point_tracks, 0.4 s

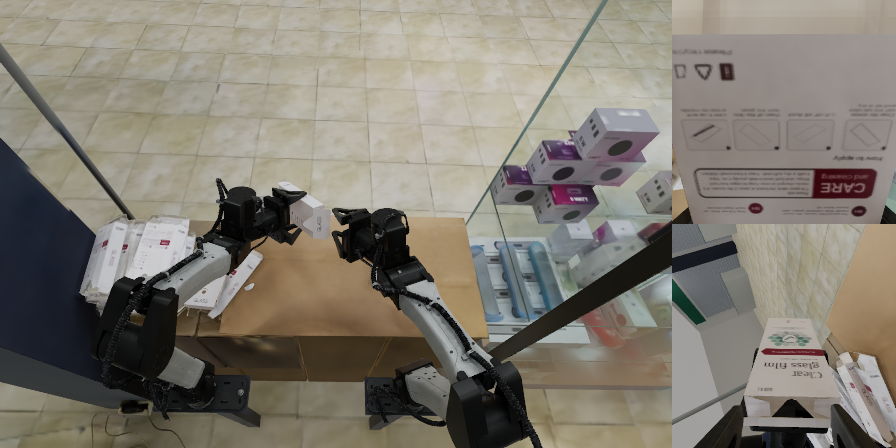R 3 -3 851, -60 -41 69, -2 87 50, 57. L -85 -35 915, 72 -31 62, 3 -88 -47, 81. Camera 943, 2 -54 -84
0: (371.8, 246.1, 0.768)
1: (337.5, 207.9, 0.832)
2: (336.8, 236.9, 0.870)
10: (260.6, 224.8, 0.841)
11: (301.4, 190.9, 0.891)
12: (301.9, 227.7, 0.939)

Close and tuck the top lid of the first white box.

0: (361.9, 243.0, 0.779)
1: (329.4, 205.4, 0.844)
2: (328.9, 234.2, 0.882)
10: (260.6, 224.8, 0.841)
11: (301.4, 191.4, 0.892)
12: (301.9, 227.3, 0.939)
